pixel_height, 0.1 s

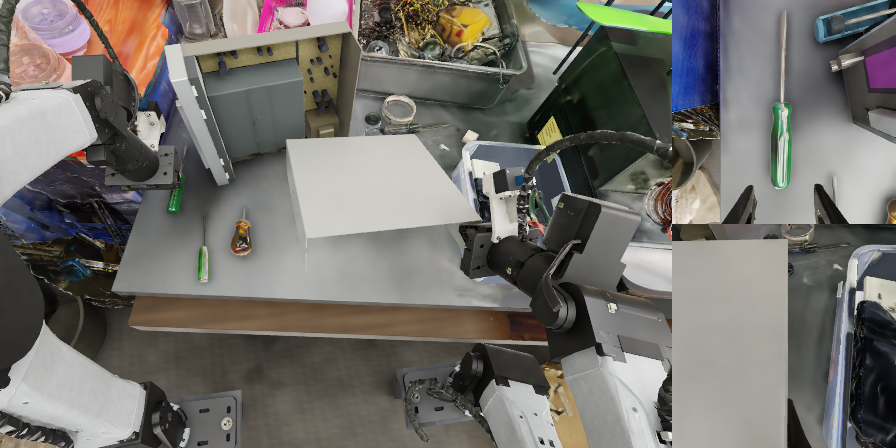R 233 458 222, -20 68 70, 98 10 19, 1. L -277 516 329, -2 97 25, 100 0 7, 43. Camera 585, 5 89 44, 100 -6 0

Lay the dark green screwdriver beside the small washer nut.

R466231127500500500499 L166185061500502500499
